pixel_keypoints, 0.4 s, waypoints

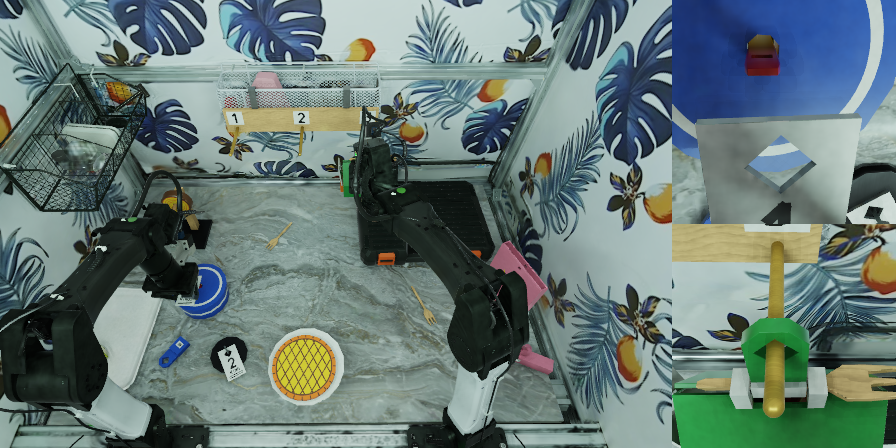R 80 -131 874, 2 -43 90, 100 -1 -2, 47. L -342 161 864, 8 60 79, 100 -3 -8, 42. Camera 898, 0 -63 -78

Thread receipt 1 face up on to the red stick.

R538442501519416501551415500 L327567506362609503339610502
